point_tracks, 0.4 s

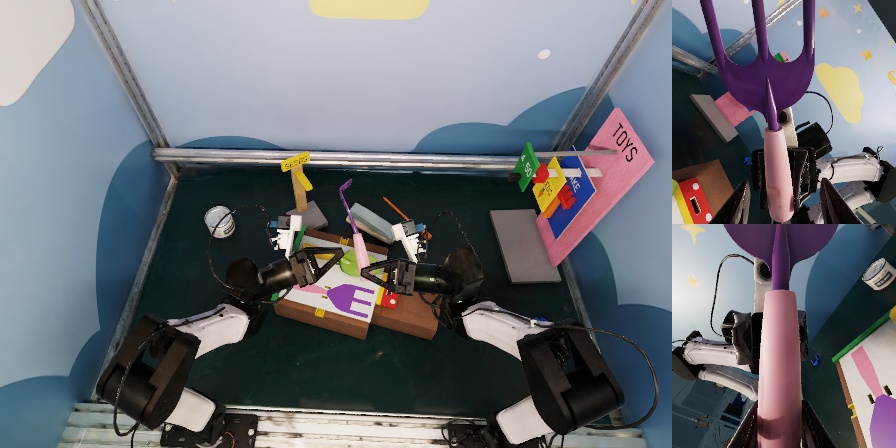R 63 97 810, -99 -11 2, 2 3 100, 26. L 2 60 804, 93 -37 1, 2 1 -100, 51. Camera 963, -1 -56 -83
0: (425.8, 278.5, 0.807)
1: (367.5, 272.9, 0.787)
2: (366.2, 270.9, 0.833)
10: (281.5, 275.3, 0.802)
11: (337.3, 255.1, 0.768)
12: (336.6, 252.1, 0.839)

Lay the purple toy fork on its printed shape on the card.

0: (425.2, 277.0, 0.802)
1: (366.9, 270.3, 0.784)
2: (365.5, 267.9, 0.819)
10: (281.5, 275.3, 0.802)
11: (337.3, 255.1, 0.768)
12: (336.6, 252.0, 0.840)
